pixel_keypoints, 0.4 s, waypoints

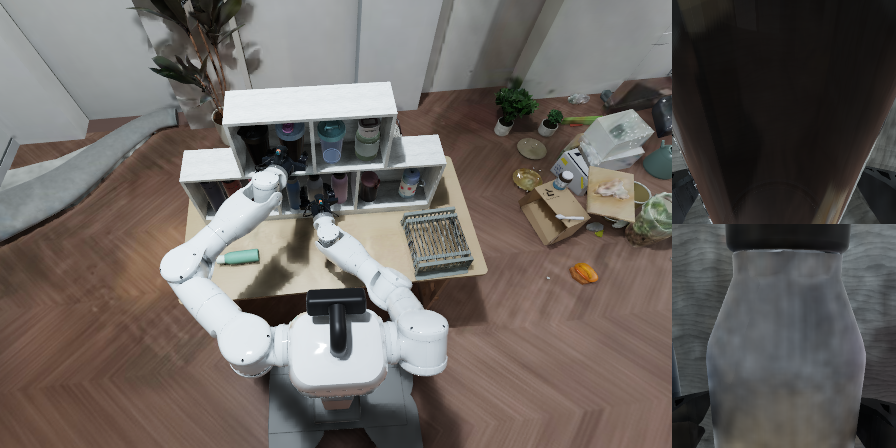R -87 -144 1482, -24 -79 56, 97 -20 13, 77. L -151 -254 1297, 23 -62 76, 97 21 -12, 77. Camera 1361, 0 -50 -87

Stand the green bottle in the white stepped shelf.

R486484497466454497492446498 L443424487470402488440393489
